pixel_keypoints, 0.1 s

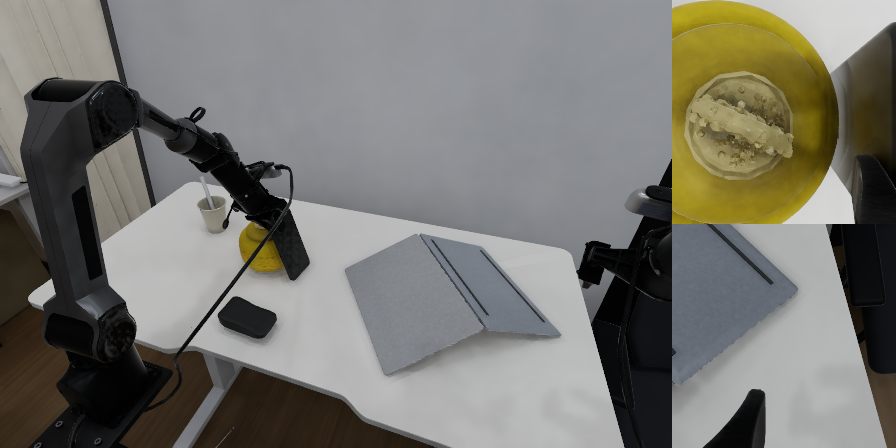R 394 90 478, 28 43 86, 85 31 -43, 100. L -135 3 822, 42 62 66, 84 1 -54, 19. Camera 620, 0 -82 -58

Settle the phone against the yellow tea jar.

R846555500748578498851629502 L410448501449501498432501506
